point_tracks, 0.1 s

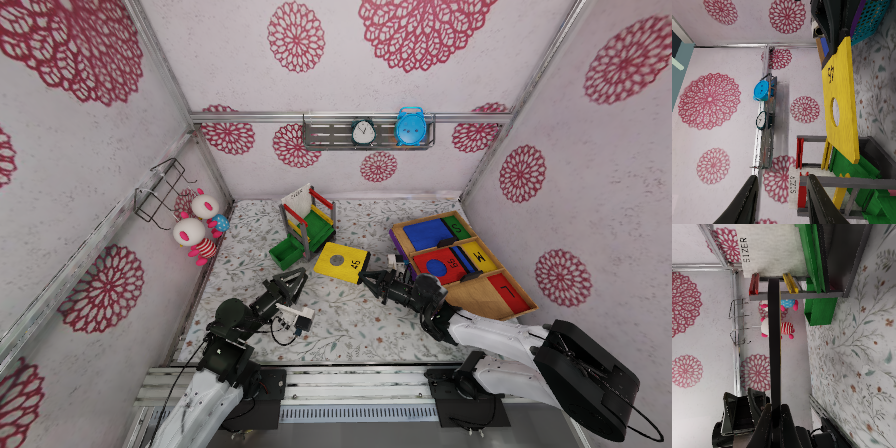R 78 153 670, -86 -31 41, 9 69 72, 6. L -91 135 598, 70 -58 42, 2 60 80, 39. Camera 800, 0 -64 -77
0: (401.9, 293.5, 0.621)
1: (362.3, 273.4, 0.660)
2: (362.3, 278.1, 0.679)
10: (264.0, 308.6, 0.547)
11: (303.2, 279.6, 0.621)
12: (300.0, 270.0, 0.574)

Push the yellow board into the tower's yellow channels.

0: (391.0, 291.0, 0.629)
1: (358.7, 264.8, 0.689)
2: (358.9, 268.5, 0.703)
10: (264.5, 309.3, 0.556)
11: (302.1, 280.8, 0.636)
12: (299.4, 270.6, 0.589)
